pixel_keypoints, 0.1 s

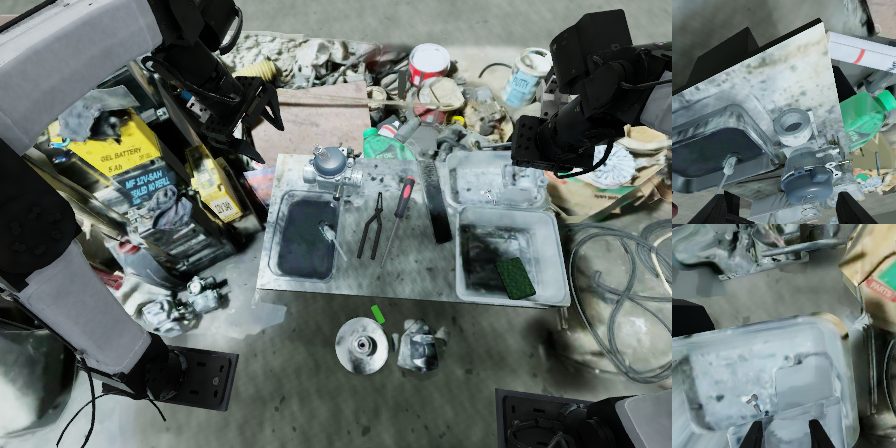R 315 -105 537, 11 12 99, 97 18 -14, 27. L -113 -136 535, 44 41 80, 45 -87 20, 65. Camera 562, -7 -39 -92

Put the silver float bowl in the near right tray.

R721400458672441463685442470 L379296500446345501419411499
